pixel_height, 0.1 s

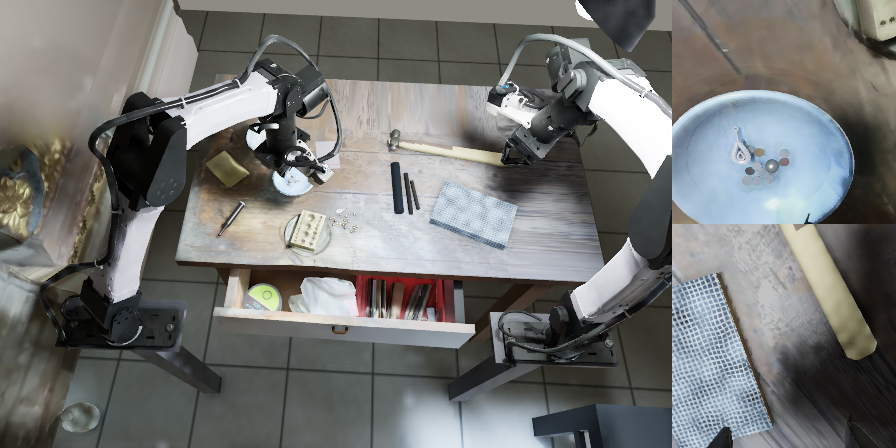R 351 751 542, -23 96 18, 66 1 76, 50. L -100 829 547, -3 100 -2, -59 -4 -81, 15. Camera 886, 1 89 45, 100 -1 0

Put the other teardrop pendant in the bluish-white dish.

R514151135500500500501 L287166067501500498499
